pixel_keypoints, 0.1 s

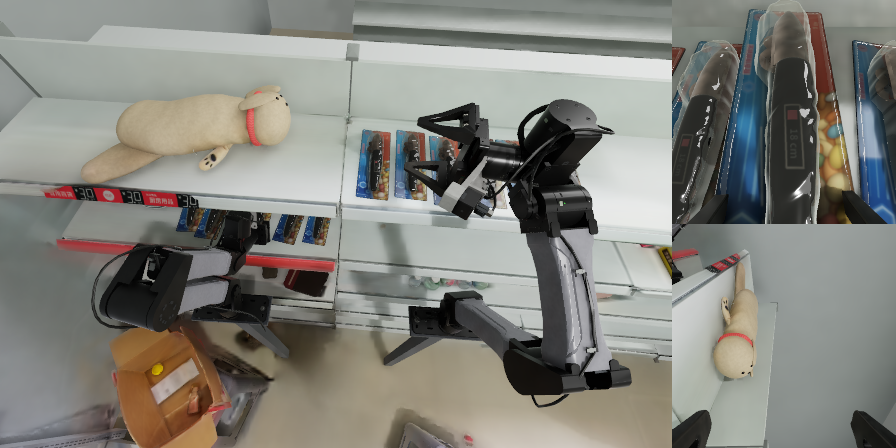R 133 -123 471, -97 -20 11, 1 -53 -85, 91. L -250 -4 939, 6 -39 92, 100 7 -4, 61. Camera 842, 1 -51 -86

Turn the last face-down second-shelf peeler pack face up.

R658406500574422504591341495 L412521506432500506420497506
